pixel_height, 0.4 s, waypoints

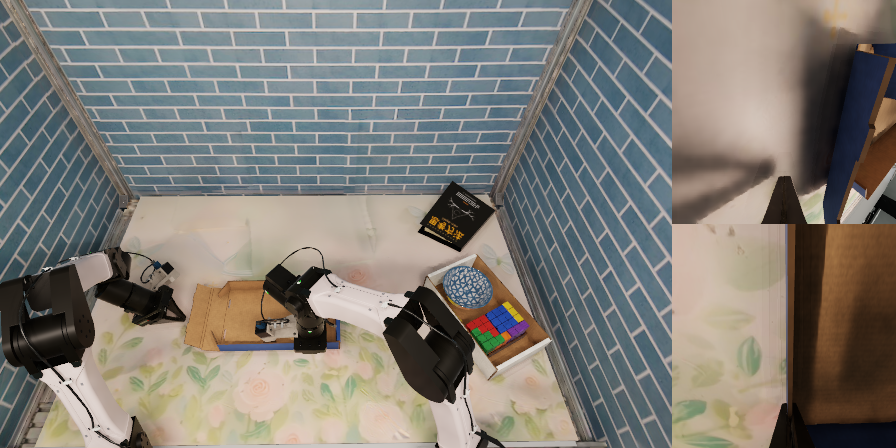R -53 852 360, -4 100 3, -2 -3 100, 2. L -371 875 432, 61 80 1, 80 -61 3, 0. Camera 895, 0 77 64, 100 0 0

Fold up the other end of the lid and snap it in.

R318351021493500492498 L182317021500500496500
